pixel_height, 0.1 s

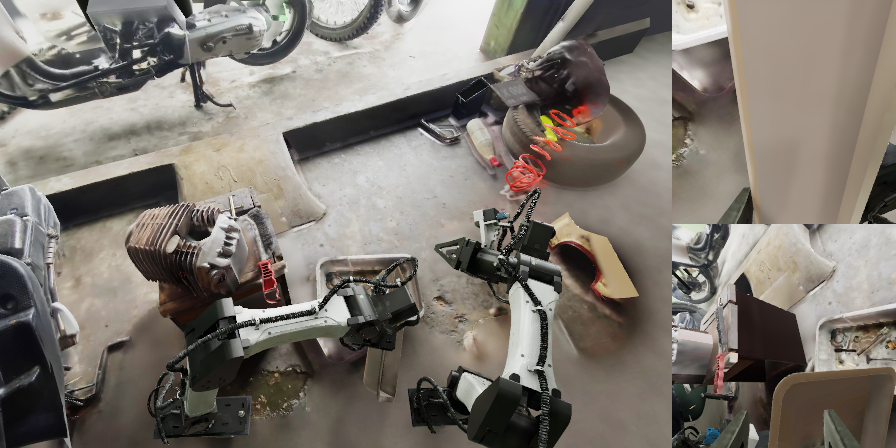R 246 738 431, -64 51 58, 68 72 12, 45. L 99 872 282, 24 96 13, 95 -20 -22, 41. Camera 865, 0 83 56, 100 0 0

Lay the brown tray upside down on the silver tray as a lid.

R465244145510515480501 L378336000500500499459
